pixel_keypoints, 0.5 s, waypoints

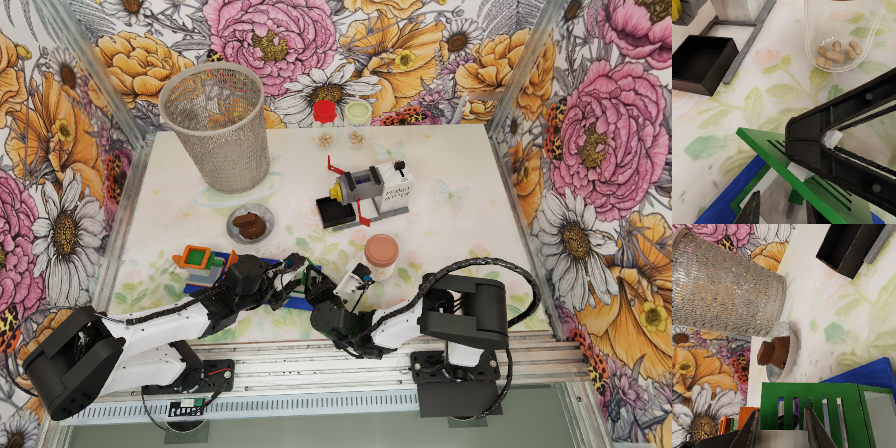R -52 116 898, -40 -65 65, 40 52 76, 28. L -94 127 921, 65 -16 74, 53 79 -30, 29. Camera 937, 0 -51 -86

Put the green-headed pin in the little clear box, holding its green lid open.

R498634500475567503482578497 L421600499467594499456564501
